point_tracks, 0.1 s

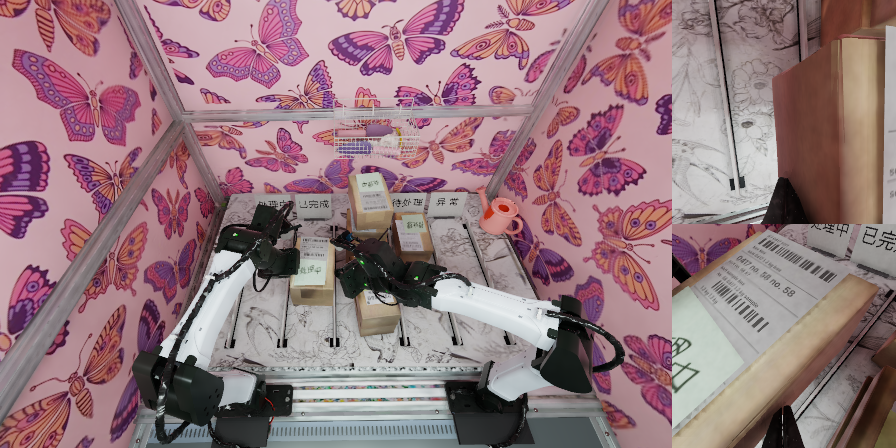R 6 128 733, -63 4 77, 70 -40 59, 0. L -116 123 754, 29 35 89, 96 -12 -27, 0. Camera 887, -1 -62 -78
0: (371.9, 277.8, 0.640)
1: (335.6, 274.9, 0.727)
2: (341.0, 271.0, 0.739)
10: (270.2, 259.1, 0.647)
11: (296.1, 269.7, 0.751)
12: (289.2, 270.3, 0.756)

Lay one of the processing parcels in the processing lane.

0: (354.2, 274.0, 0.633)
1: (315.0, 269.3, 0.708)
2: (320.2, 265.2, 0.721)
10: (262.8, 258.7, 0.657)
11: (294.3, 269.0, 0.754)
12: (288.1, 269.3, 0.762)
